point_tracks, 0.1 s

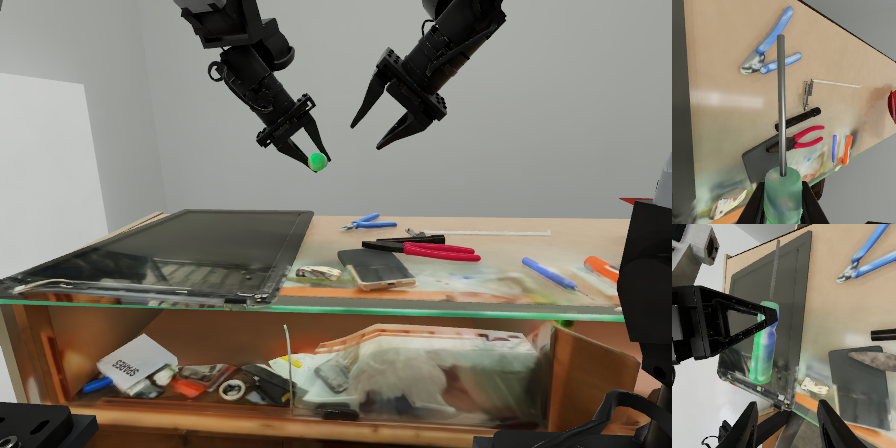R 48 -129 485, -60 57 56, 78 58 24, 45. L -28 -103 566, 61 69 40, 78 -61 -14, 25. Camera 205, -1 -96 -27
0: (436.8, 58.5, 0.417)
1: (352.8, 115.6, 0.477)
2: (388.0, 145.7, 0.492)
10: (267.9, 98.5, 0.519)
11: (329.4, 151.3, 0.563)
12: (307.9, 168.9, 0.570)

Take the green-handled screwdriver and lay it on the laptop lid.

0: (438.2, 87.2, 0.443)
1: (366.9, 154.8, 0.482)
2: (395.4, 170.1, 0.509)
10: (240.4, 102.7, 0.538)
11: (276.9, 169.9, 0.597)
12: (266.3, 175.0, 0.592)
